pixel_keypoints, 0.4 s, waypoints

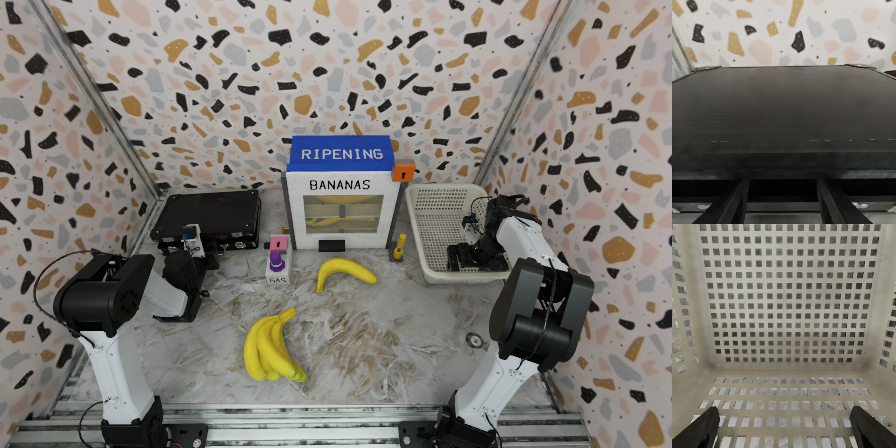R 356 118 830, -3 49 87, 100 1 3, 95. L -390 54 909, -11 -61 79, 99 -7 8, 51. Camera 795, 1 -64 -77

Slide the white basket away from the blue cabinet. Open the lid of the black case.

R660567441616597444660597444 L356557480377511479356514480
